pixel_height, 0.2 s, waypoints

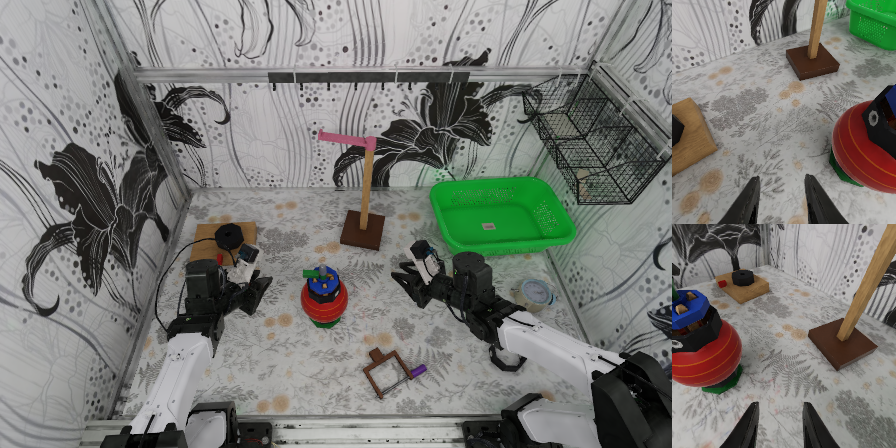R 149 740 457, -70 37 61, 66 1 75, 33. L -177 753 449, 45 51 73, 84 2 -54, 31. Camera 919, 0 78 63, 100 0 0

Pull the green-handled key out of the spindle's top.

R374270215502470503499 L272281197496529502499
